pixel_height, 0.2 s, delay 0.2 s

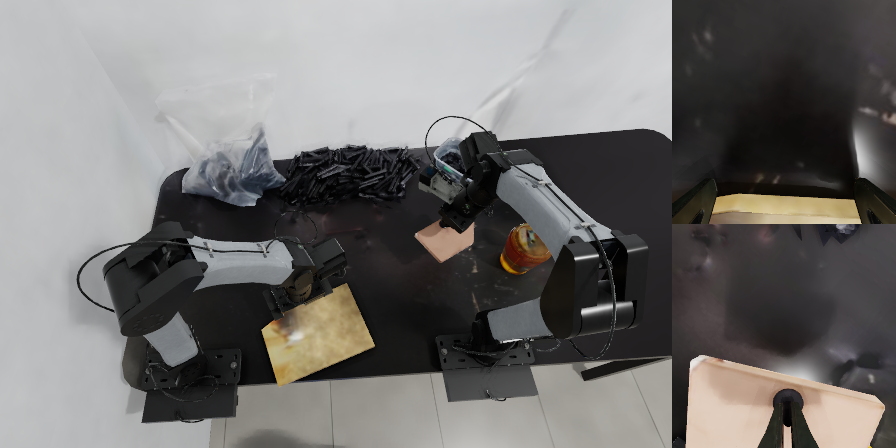R 245 730 444, -19 97 16, 68 1 73, 7. L -93 843 302, -7 99 10, 89 2 46, 92. Camera 858, -1 86 51, 100 1 0

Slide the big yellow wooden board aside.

R447221128500500500493 L319313019491517494500
